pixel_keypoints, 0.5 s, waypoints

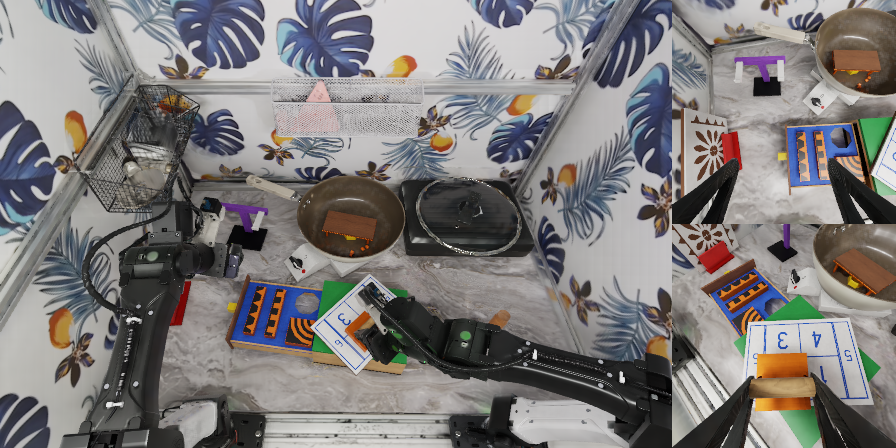R 70 218 753, -52 5 85, 72 -51 47, 56. L -252 65 764, 11 2 99, 98 14 -11, 87. Camera 902, 1 -62 -78

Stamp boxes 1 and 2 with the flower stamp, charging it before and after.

R569673513526664526537647500 L356552500409550499361539501
